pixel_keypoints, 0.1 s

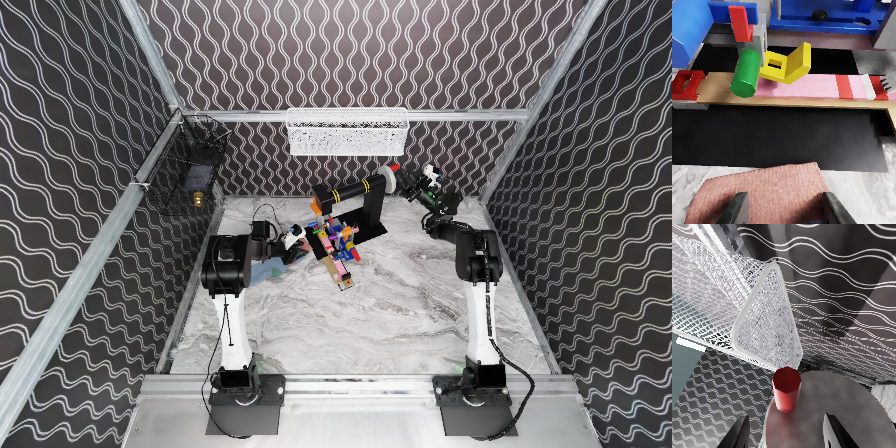R 232 -170 977, -72 -69 11, -16 31 94, 44. L -126 92 1064, 76 1 65, 47 69 -56, 44. Camera 900, 0 -63 -78

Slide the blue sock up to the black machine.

R592462500568422505564433495 L441537505473544507466526506
